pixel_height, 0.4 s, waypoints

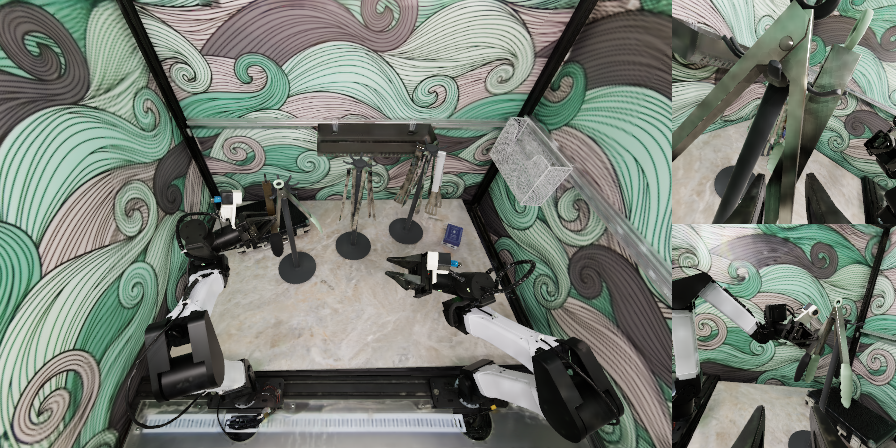R 132 559 340, -96 -28 11, 16 -20 97, 31. L -176 550 488, 86 -7 50, 43 -40 -81, 28. Camera 887, 0 76 65, 100 0 0

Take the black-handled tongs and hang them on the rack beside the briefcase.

R391267329500500500499 L268218342503500501501
